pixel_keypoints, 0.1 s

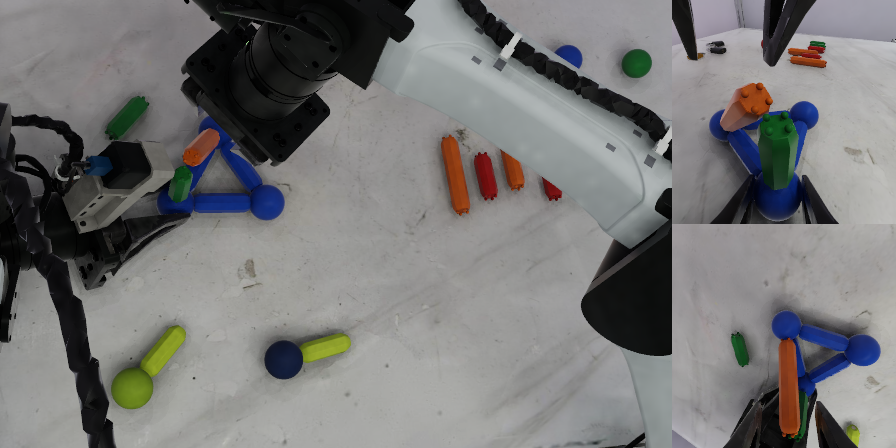R -94 -83 704, -43 20 88, 68 71 17, 38. L -149 -19 751, 78 -21 59, 42 88 -24, 33. Camera 728, 27 -36 -89

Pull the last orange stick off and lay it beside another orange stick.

R435280495355320494408400495 L197505499332469508323441496
